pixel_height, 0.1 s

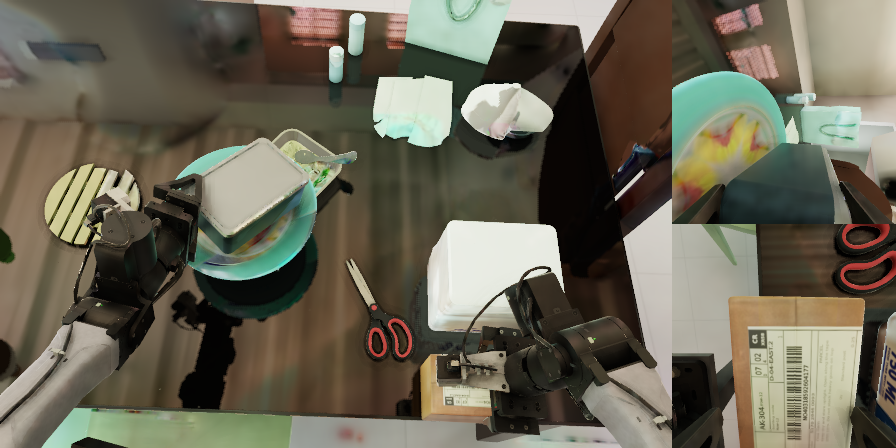R 235 793 129, -24 97 -1, 4 3 100, 92. L -205 719 390, 23 37 90, 24 -92 32, 80. Camera 903, 2 90 44, 100 -2 0

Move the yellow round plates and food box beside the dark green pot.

R493383126503500499501 L192202182501500502461
